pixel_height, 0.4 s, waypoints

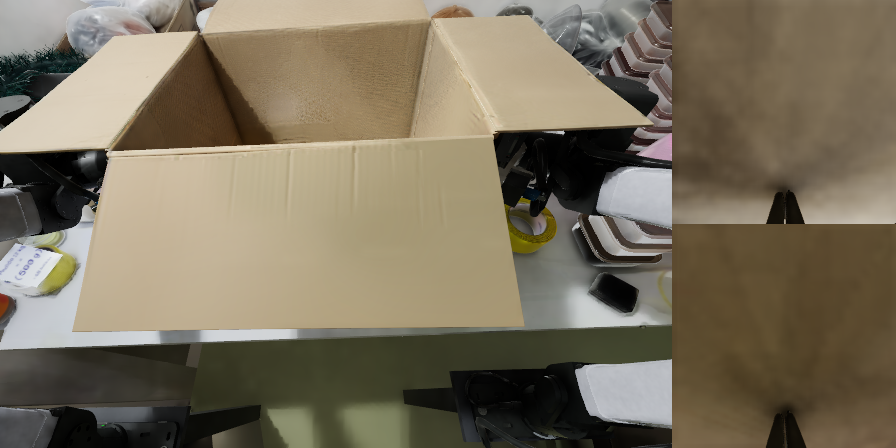R 163 301 323, -98 3 21, 1 -98 21, 0. L -231 309 326, 94 4 33, 4 97 -23, 0. Camera 542, -1 86 52, 100 1 0

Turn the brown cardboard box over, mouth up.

R431155234495488501500 L199157233498512499500
